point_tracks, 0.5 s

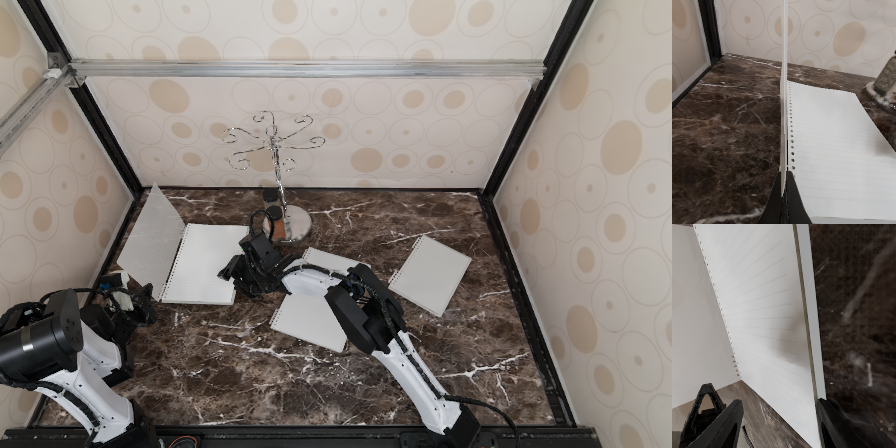R -279 148 980, -76 23 61, 59 65 48, 57. L -467 161 924, 7 -58 81, 99 -8 -15, 2. Camera 886, 1 -64 -77
0: (258.9, 273.6, 0.907)
1: (219.3, 271.8, 0.962)
2: (240.4, 288.6, 0.999)
10: (121.4, 327.8, 0.826)
11: (151.7, 288.7, 0.922)
12: (143.7, 289.2, 0.926)

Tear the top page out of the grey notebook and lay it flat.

0: (258.6, 273.6, 0.909)
1: (218.7, 272.4, 0.962)
2: (240.1, 289.3, 1.000)
10: (121.7, 327.9, 0.827)
11: (156.7, 289.2, 0.923)
12: (139.2, 290.4, 0.930)
